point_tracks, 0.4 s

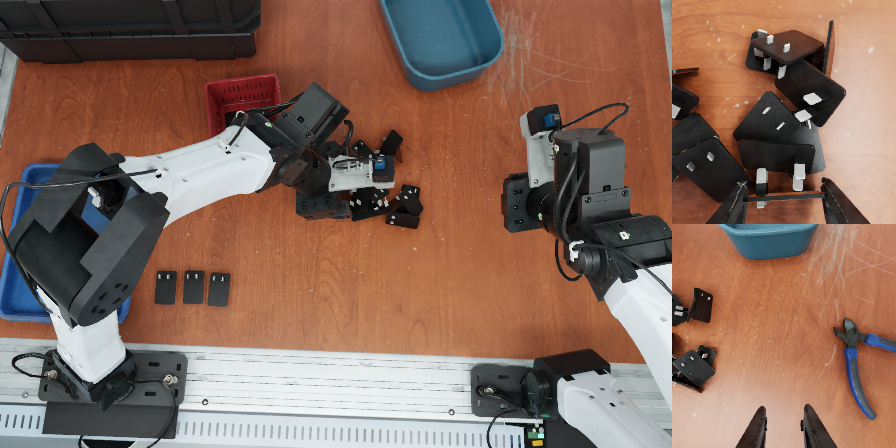R 246 -55 769, -11 -33 94, 99 -15 6, 26. L 14 -41 873, 47 25 85, 0 96 -28, 49. Camera 855, 2 -26 -96
0: (561.2, 210.5, 0.656)
1: (502.0, 186.0, 0.767)
2: (535.2, 180.9, 0.770)
10: (304.0, 172.2, 0.772)
11: (344.8, 219.1, 0.864)
12: (344.8, 176.4, 0.883)

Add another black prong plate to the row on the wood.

0: (561.1, 210.6, 0.656)
1: (502.1, 186.0, 0.767)
2: (535.1, 180.8, 0.770)
10: (302.6, 157.5, 0.721)
11: (346.4, 206.5, 0.813)
12: (346.4, 165.4, 0.830)
